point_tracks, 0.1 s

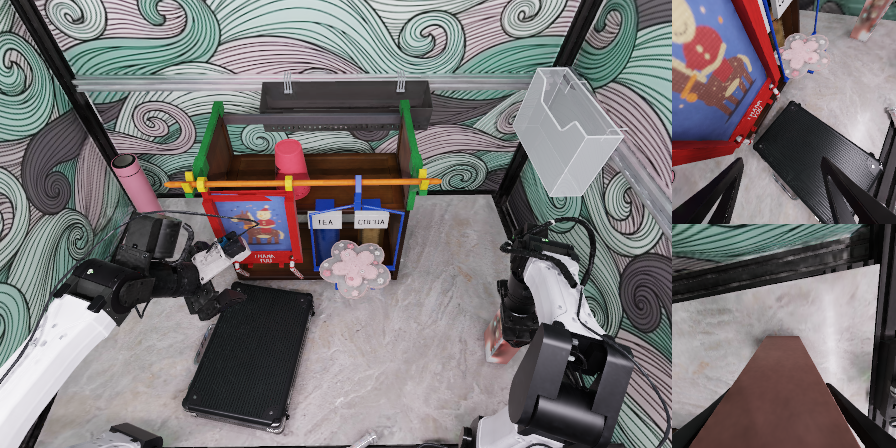R 367 206 805, 18 66 73, -17 75 -63, 85. L -196 104 725, 53 13 84, 49 76 -42, 80. Camera 880, -1 -65 -76
0: (523.2, 293.0, 0.718)
1: (510.6, 301.1, 0.839)
2: (516.6, 348.0, 0.772)
10: (174.3, 279.6, 0.624)
11: (241.1, 302.8, 0.704)
12: (221.0, 258.6, 0.746)

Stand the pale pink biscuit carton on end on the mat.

0: (523.3, 293.0, 0.718)
1: (510.9, 302.9, 0.836)
2: (516.4, 345.9, 0.775)
10: (174.3, 279.4, 0.624)
11: (241.1, 302.7, 0.704)
12: (221.1, 258.5, 0.746)
